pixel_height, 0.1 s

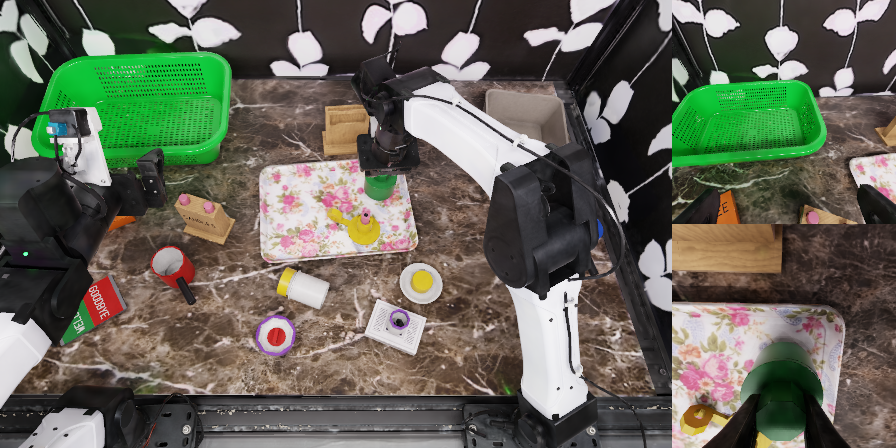R 94 649 443, -2 98 19, 100 0 9, 30. L -296 479 348, 0 33 94, 100 0 0, 93. Camera 719, 1 89 45, 100 -1 0

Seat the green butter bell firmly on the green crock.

R383164091500500500488 L124157241
